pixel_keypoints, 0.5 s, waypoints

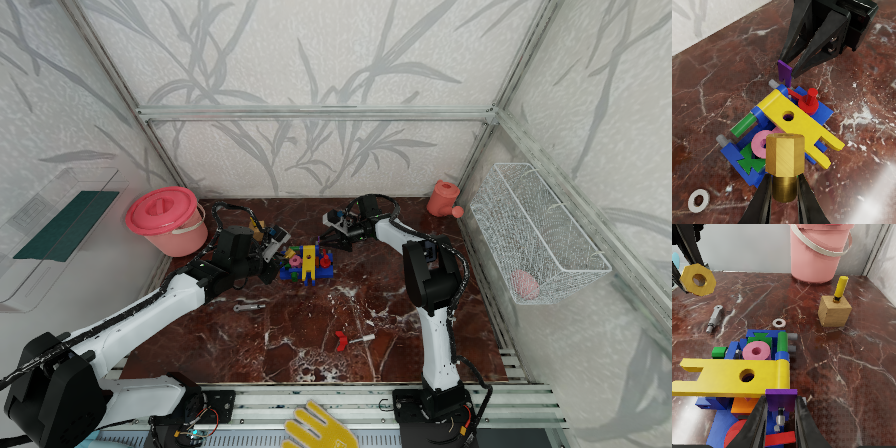R -43 53 834, -94 25 24, -5 -78 63, 21. L -153 102 737, 53 -2 85, 71 54 -44, 16. Camera 797, 0 -64 -77

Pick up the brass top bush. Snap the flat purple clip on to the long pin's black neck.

R522511500487530505487519496 L415561501451555505446549496
